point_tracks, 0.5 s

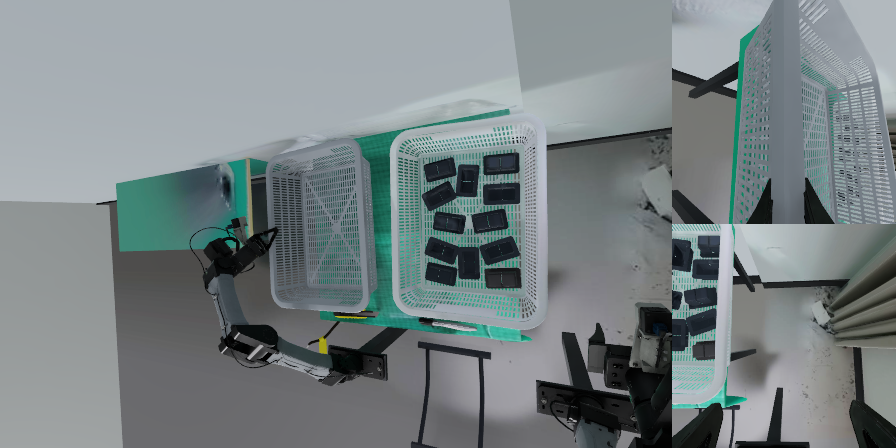R 481 176 572, 40 -50 77, 88 -4 -48, 92. L -198 23 1148, 74 -65 16, 17 -6 -98, 18. Camera 1038, -49 2 -87
0: (657.1, 398.9, 0.480)
1: (592.7, 329.7, 0.599)
2: (682.3, 337.5, 0.545)
10: (245.7, 256.1, 1.129)
11: (274.7, 231.0, 1.129)
12: (274.7, 231.4, 1.167)

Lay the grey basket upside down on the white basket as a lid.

10: (241.9, 255.9, 1.117)
11: (270.4, 229.9, 1.121)
12: (270.7, 229.9, 1.141)
